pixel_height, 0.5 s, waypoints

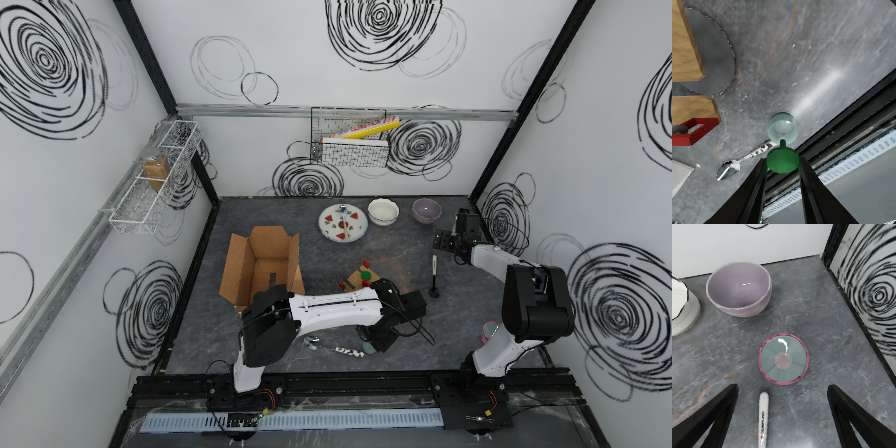R 424 784 587, 18 71 68, 97 -1 -24, 90. L 119 788 250, 1 100 5, 68 3 -73, 34. Camera 884, 2 77 64, 100 -2 0

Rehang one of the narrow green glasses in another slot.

R451240100500500500501 L394320114502496494495
